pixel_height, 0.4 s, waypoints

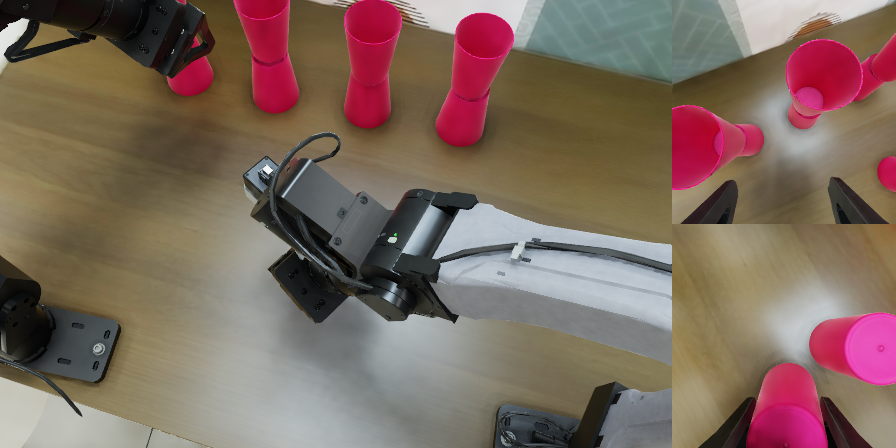R -33 630 234, -33 88 34, 71 -1 70, 50. L -165 522 450, 35 81 47, 79 2 -62, 65. Camera 705, -1 92 40, 100 1 0

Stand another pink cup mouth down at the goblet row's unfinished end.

R403201145503545503498 L267136133490549508498
